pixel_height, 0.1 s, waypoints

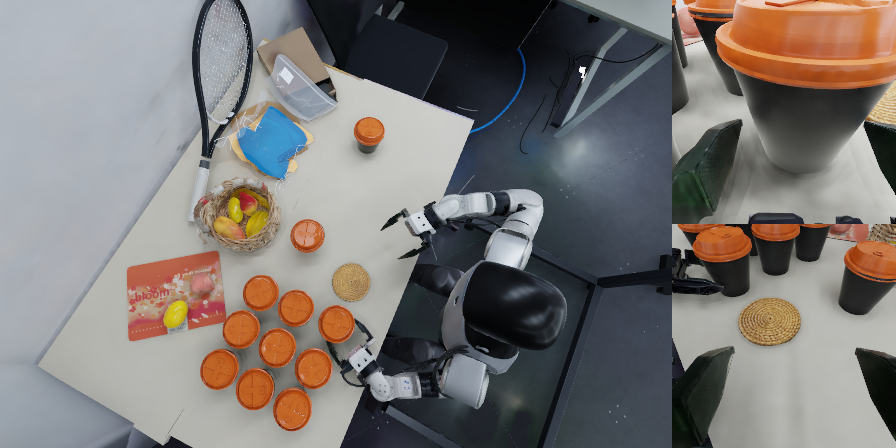R 150 838 178, -80 42 -43, -47 1 88, 81. L 17 921 -39, -60 18 78, 79 -2 61, 81. Camera 955, 0 96 27, 100 0 0

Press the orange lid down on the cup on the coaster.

R393243118500499500501 L345336039500500501501
